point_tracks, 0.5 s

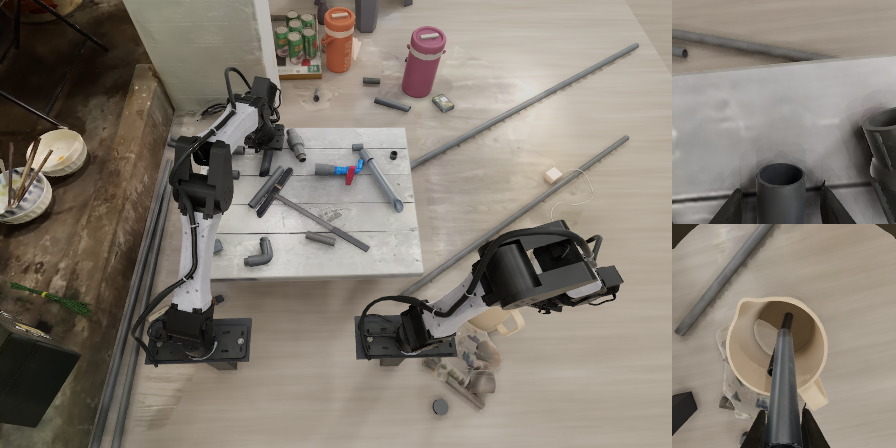R 451 170 941, 0 20 98, 97 24 -5, 21. L -190 -223 1111, 2 14 99, 100 8 -3, 46. Camera 1177, 2 -47 -88
0: (548.2, 292.4, 0.823)
1: (513.2, 291.8, 0.942)
2: (530.2, 296.0, 0.940)
10: (261.1, 130.2, 0.992)
11: (281.2, 146.9, 1.110)
12: (258.3, 145.2, 1.112)

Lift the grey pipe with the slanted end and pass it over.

0: (528.2, 292.1, 0.899)
1: (500.3, 292.4, 1.017)
2: (510.4, 294.6, 1.016)
10: (261.9, 132.1, 1.002)
11: (276.1, 148.7, 1.120)
12: (264.7, 147.9, 1.121)
